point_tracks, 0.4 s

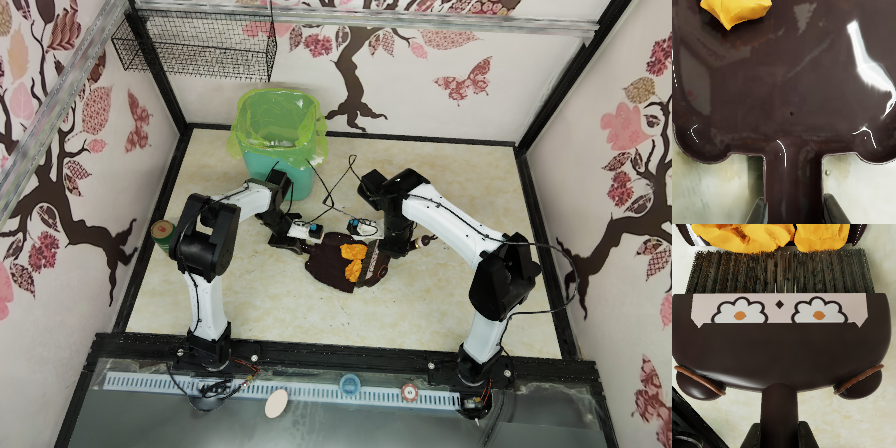R 146 67 934, 11 54 83, 31 -81 49, 21. L -100 62 1071, 44 58 69, -32 82 -48, 29. Camera 983, 2 -51 -86
0: (396.9, 224.7, 0.834)
1: (393.6, 258.6, 0.923)
2: (397.5, 244.2, 0.944)
10: (277.1, 221.2, 0.988)
11: (297.1, 253.6, 1.059)
12: (303.4, 238.8, 1.082)

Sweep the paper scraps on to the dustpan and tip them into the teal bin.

0: (375.3, 221.3, 0.850)
1: (370.6, 251.0, 0.946)
2: (372.7, 244.3, 0.957)
10: (277.1, 221.3, 0.988)
11: (299.0, 249.2, 1.066)
12: (301.5, 243.2, 1.075)
